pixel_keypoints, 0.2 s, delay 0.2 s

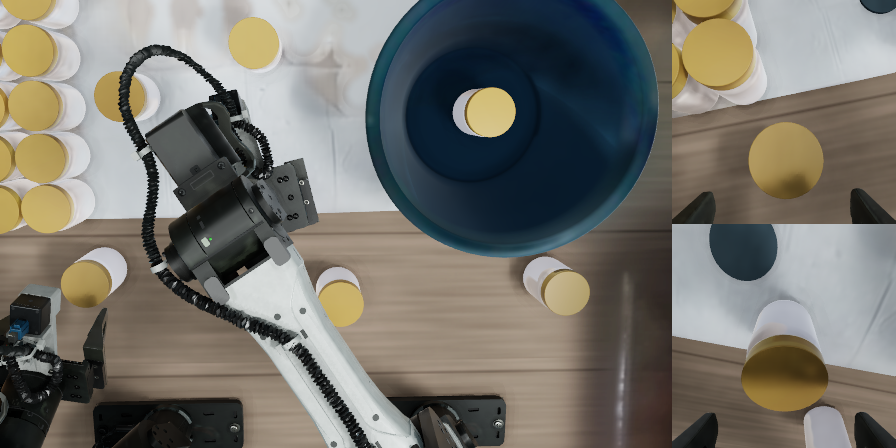R -85 -28 736, -2 -13 99, 97 -24 -1, 75. L -303 102 746, 6 -70 72, 98 17 8, 74. Camera 855, 3 18 -98

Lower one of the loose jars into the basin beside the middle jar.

R413477532386471526462442526 L192776500277644500189624500
